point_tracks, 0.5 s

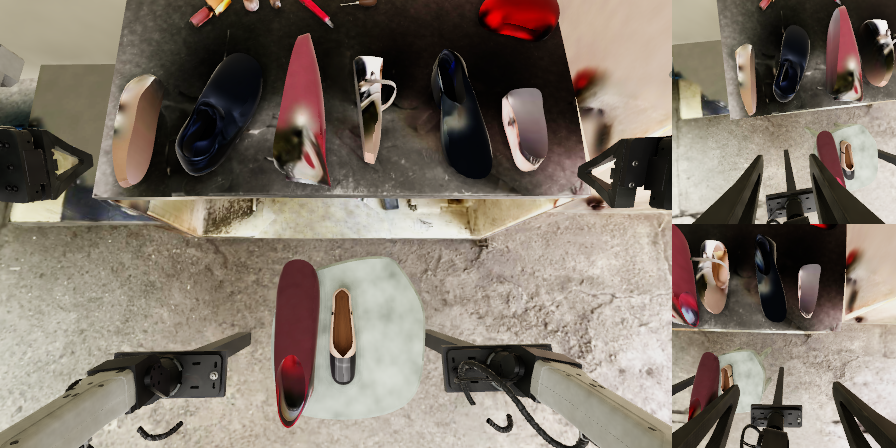R 344 -64 361, -4 -20 98, 100 -4 4, 94. L -320 -76 358, 8 -25 96, 99 10 -6, 47. Camera 638, 1 -23 -97
0: (775.8, 174.4, 0.244)
1: (581.4, 171.5, 0.359)
2: (674.8, 168.0, 0.363)
10: (-81.7, 166.0, 0.242)
11: (88.7, 161.1, 0.356)
12: (34.6, 156.2, 0.360)

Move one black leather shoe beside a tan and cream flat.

10: (78.5, 78.7, 0.338)
11: (171.3, 125.6, 0.455)
12: (129.6, 119.8, 0.460)
